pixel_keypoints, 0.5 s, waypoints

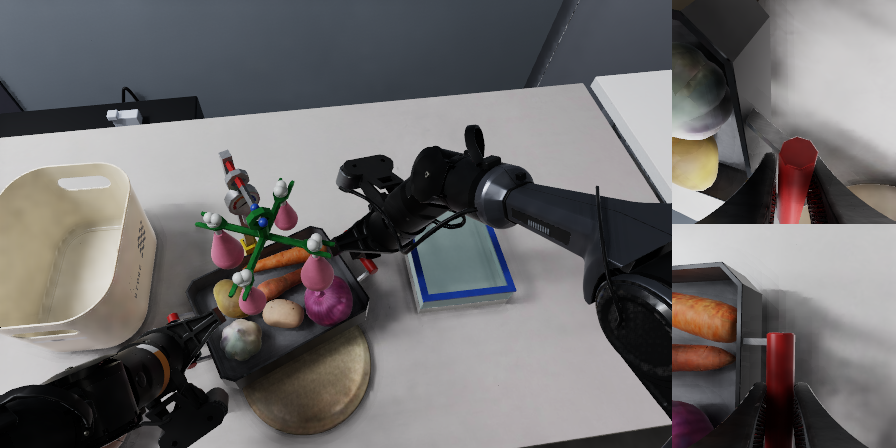R 37 35 648, -40 38 84, 84 -22 50, 15. L -200 157 577, 2 5 100, -82 57 -1, 15. Camera 639, 0 -53 -85

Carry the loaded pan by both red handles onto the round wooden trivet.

R594553412537589435549583424 L305792424348736441361724439
